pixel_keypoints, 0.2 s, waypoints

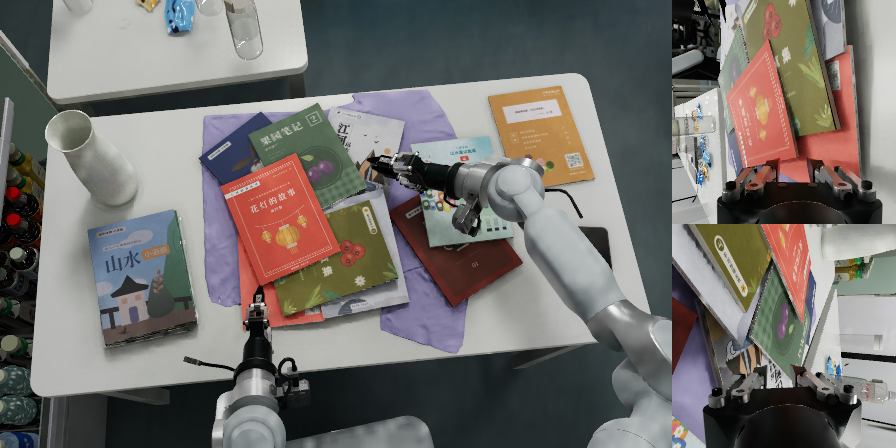R 76 -119 1183, -80 -23 56, -40 -50 -77, 26. L -139 134 1104, -6 -60 80, 4 80 60, 30. Camera 1133, 0 -34 -94

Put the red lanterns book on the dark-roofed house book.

R589430504542425506533403503 L423681500427623501424591498
